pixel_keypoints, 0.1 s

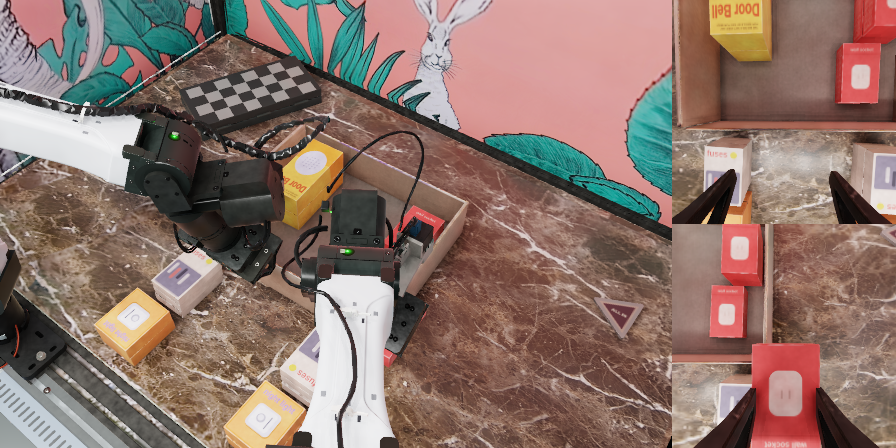R 66 118 794, 28 29 92, 82 42 -38, 52. L -126 40 874, 20 35 91, 82 45 -35, 83. Camera 813, 0 -65 -76

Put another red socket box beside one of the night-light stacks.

R496722419505709430550753430 L440480516500546515439494516
